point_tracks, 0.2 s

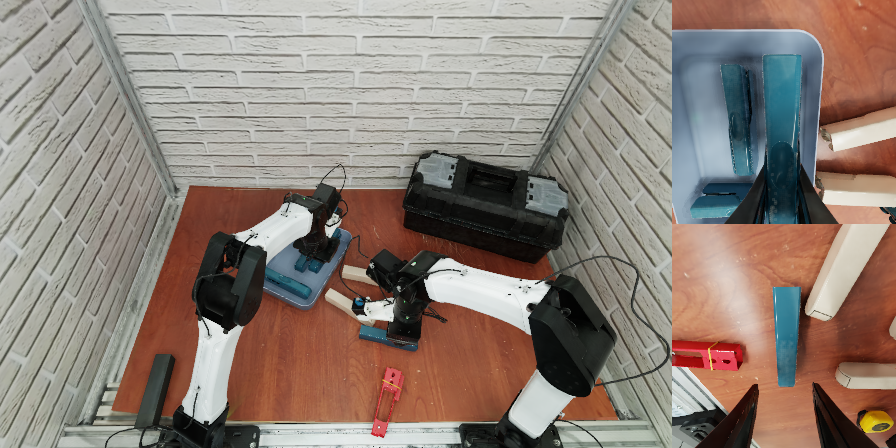R 147 244 842, -1 64 77, 22 -75 63, 54. L -40 86 980, 10 46 88, 89 36 -29, 25. Camera 877, 1 -64 -77
0: (409.0, 306.1, 0.750)
1: (398.6, 346.3, 0.819)
2: (402.2, 316.3, 0.865)
10: (314.3, 236.8, 0.874)
11: (328.5, 259.7, 0.973)
12: (313.7, 253.2, 0.986)

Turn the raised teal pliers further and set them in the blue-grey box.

0: (405.0, 313.7, 0.784)
1: (394.3, 350.7, 0.855)
2: (398.3, 321.8, 0.900)
10: (314.6, 244.1, 0.909)
11: (324.7, 263.2, 1.012)
12: (318.3, 260.4, 1.018)
